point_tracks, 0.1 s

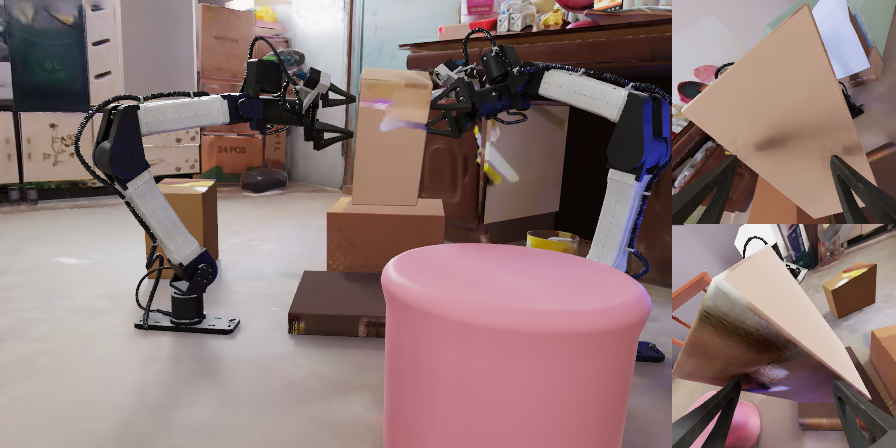R 195 -220 1173, -96 26 -7, 1 31 95, 94. L 27 -222 1176, 100 7 -3, -8 84 -54, 94. Camera 439, 2 -98 -20
0: (486.3, 102.2, 1.182)
1: (435.3, 102.4, 1.119)
2: (427.3, 129.8, 1.228)
10: (290.9, 112.2, 1.179)
11: (347.2, 137.0, 1.145)
12: (350.7, 96.2, 1.207)

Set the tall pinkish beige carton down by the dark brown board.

0: (485.7, 106.6, 1.130)
1: (433.3, 110.3, 1.066)
2: (423.9, 134.6, 1.176)
10: (286.1, 122.5, 1.124)
11: (347.2, 145.1, 1.092)
12: (347.3, 101.7, 1.153)
